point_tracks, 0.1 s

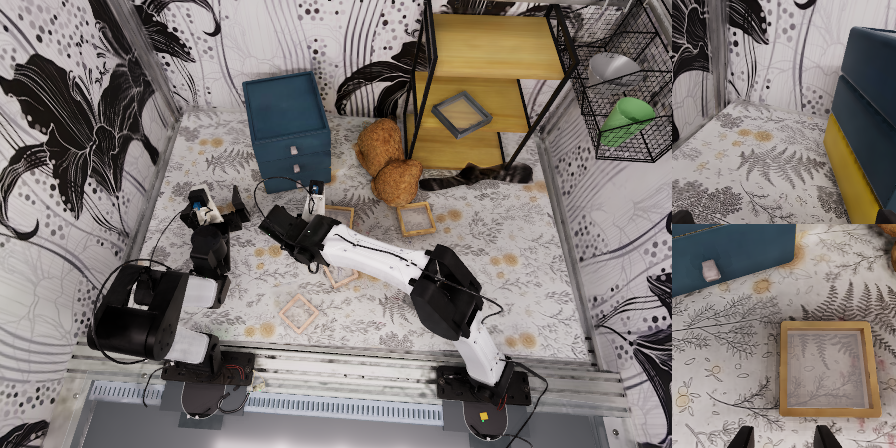R -45 -3 917, 7 -28 96, 99 11 -4, 29. L -282 -67 900, -16 -85 50, 98 -20 -2, 92. Camera 922, 0 -46 -89
0: (310.4, 238.6, 0.802)
1: (307.2, 221.4, 0.918)
2: (327.2, 223.7, 0.916)
10: (216.5, 240.0, 0.840)
11: (239.4, 191.0, 0.900)
12: (193.0, 200.4, 0.901)

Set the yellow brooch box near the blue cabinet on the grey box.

0: (308.4, 239.3, 0.813)
1: (306.4, 222.8, 0.930)
2: (326.0, 224.8, 0.927)
